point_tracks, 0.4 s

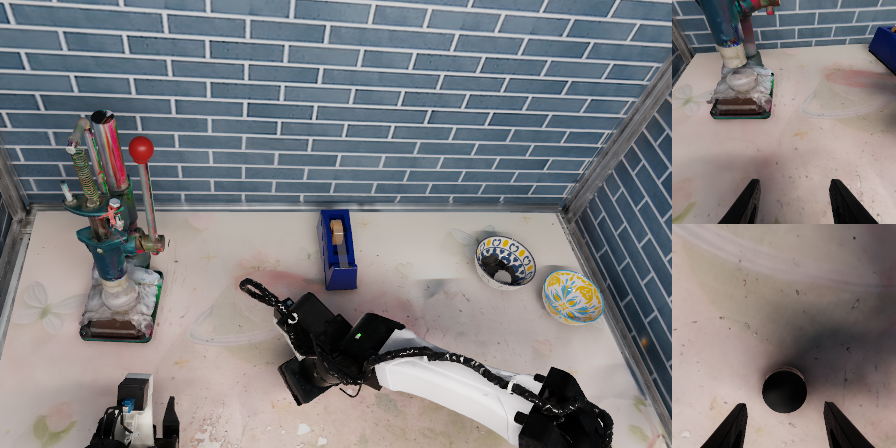R -52 245 905, -35 35 87, 78 -40 47, 56. L -257 253 767, -6 -47 88, 99 8 11, 52. Camera 888, 14 -62 -77
0: (329.2, 364.2, 0.800)
1: (285.3, 386.4, 0.887)
2: (323.0, 361.7, 0.923)
10: (127.0, 483.0, 0.662)
11: (176.9, 407.7, 0.771)
12: (123.7, 405.4, 0.763)

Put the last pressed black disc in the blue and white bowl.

0: (325.9, 364.4, 0.812)
1: (282.3, 385.8, 0.898)
2: (319.7, 361.4, 0.934)
10: (127.0, 483.0, 0.662)
11: (176.9, 407.7, 0.771)
12: (123.8, 405.4, 0.763)
